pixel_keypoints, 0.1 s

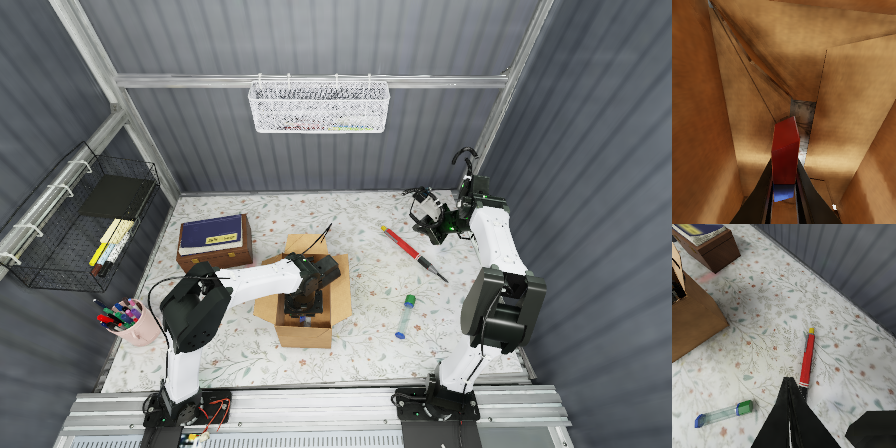R 230 11 863, -57 13 82, 60 -61 51, 0. L -97 260 887, -9 59 80, 99 2 10, 17. Camera 877, 0 -64 -77

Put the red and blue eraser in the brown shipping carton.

R617498500 L465608493469629497462629499
